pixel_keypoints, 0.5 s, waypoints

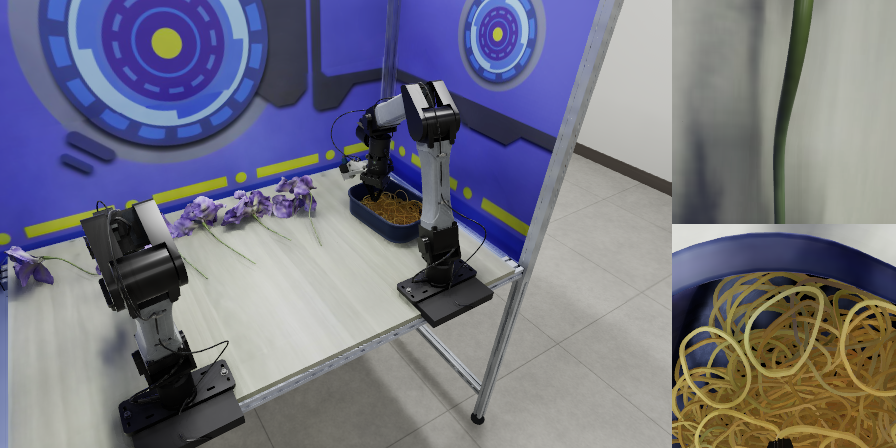R 113 -75 1328, -3 83 55, 44 -48 76, 1. L -428 171 978, -19 62 76, 83 -32 46, 2. Camera 765, 0 -82 -58

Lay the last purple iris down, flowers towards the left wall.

R544369464538429475540425470 L280512434292562440284566442
